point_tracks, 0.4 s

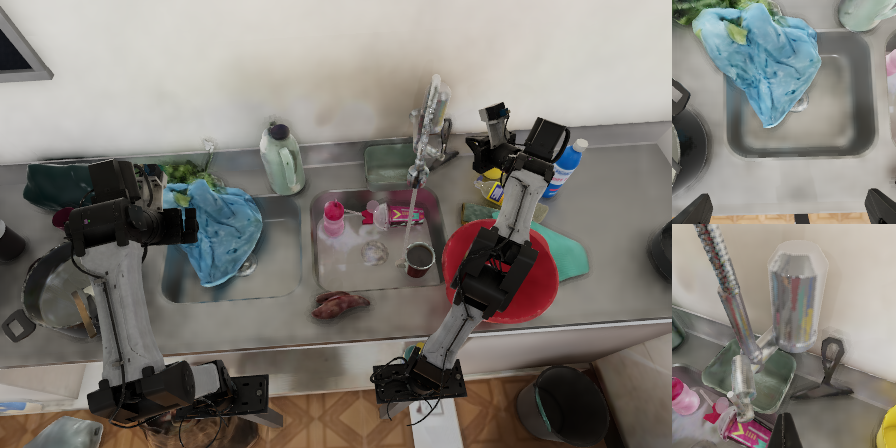R 324 -200 931, -45 -49 75, 87 -42 25, 0. L -333 9 780, -2 3 100, 100 -7 3, 95. Camera 988, -2 -51 -86
0: (509.2, 158.9, 0.841)
1: (466.8, 142.5, 0.928)
2: (473.3, 139.5, 0.933)
10: (143.2, 226.8, 0.660)
11: (199.9, 226.4, 0.782)
12: (142.8, 230.3, 0.779)

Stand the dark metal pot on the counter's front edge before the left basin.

0: (520.8, 170.2, 0.810)
1: (479.4, 151.8, 0.902)
2: (486.6, 149.5, 0.907)
10: (130.0, 230.9, 0.681)
11: (183.3, 230.2, 0.804)
12: (131.9, 237.0, 0.797)
